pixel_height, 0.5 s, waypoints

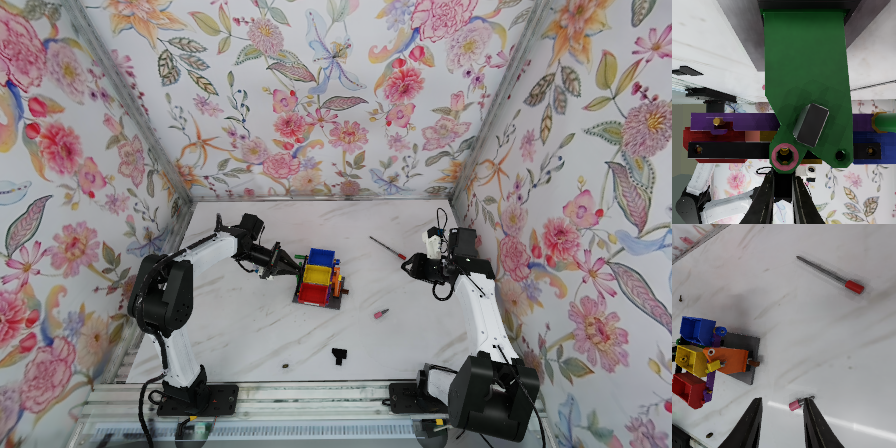R 213 713 422, -44 75 50, 86 50 1, 31. L -125 760 444, 88 45 -14, 16 0 99, 15. Camera 901, 0 77 64, 100 0 0

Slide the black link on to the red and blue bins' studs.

R410268189 L298270141500499499485
